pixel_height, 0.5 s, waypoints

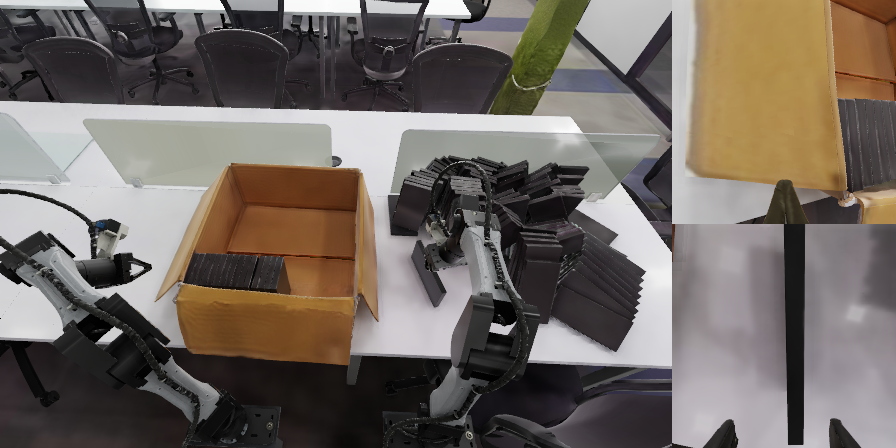R 280 737 452, -6 97 22, 98 1 22, 54. L -452 659 393, 40 73 55, 90 -43 -7, 0. Camera 890, 0 78 63, 100 -1 0

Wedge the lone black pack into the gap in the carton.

R439266144501498500501 L146268231499499499500
